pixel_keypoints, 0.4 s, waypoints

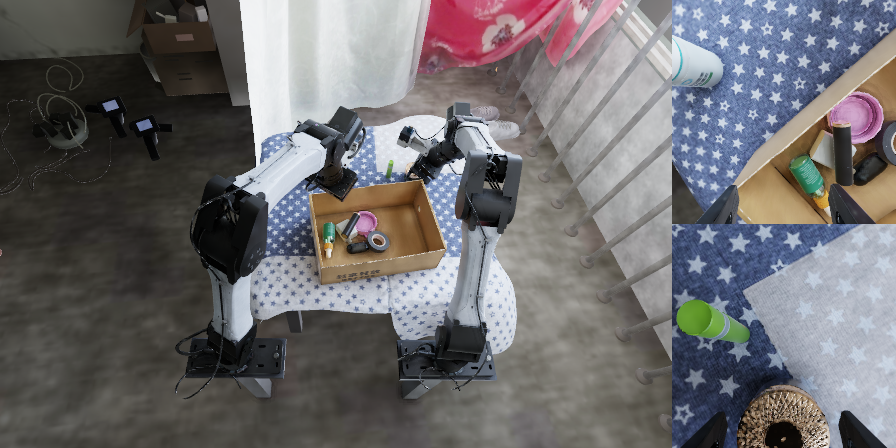R 223 -155 1113, -44 23 87, 50 -73 45, 73. L -7 -87 941, 7 24 97, 83 52 -19, 58. Camera 901, 2 -52 -85

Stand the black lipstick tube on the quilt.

R616366431576413434597385443 L515492452525517465501497455
